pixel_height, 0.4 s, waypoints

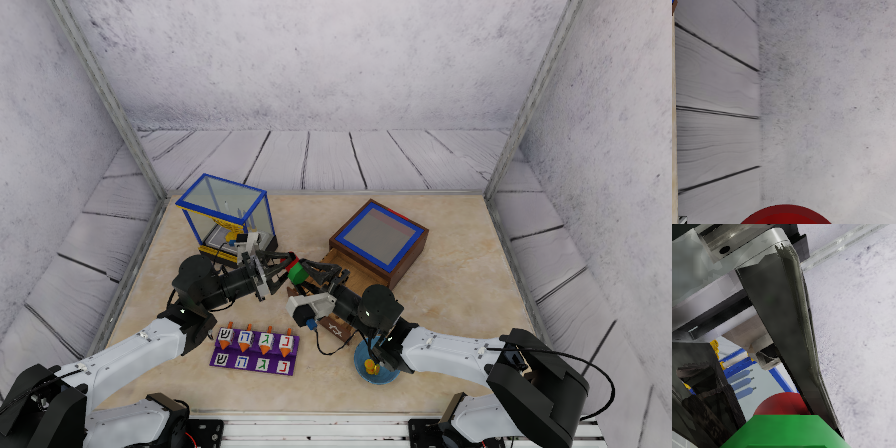R -75 613 393, -81 -12 57, 37 -87 34, 48. L -97 613 417, 90 -2 43, -2 -100 -1, 35. Camera 879, 0 76 65, 100 0 0

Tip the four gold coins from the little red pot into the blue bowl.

R301272266500500500456 L291263267500500500540
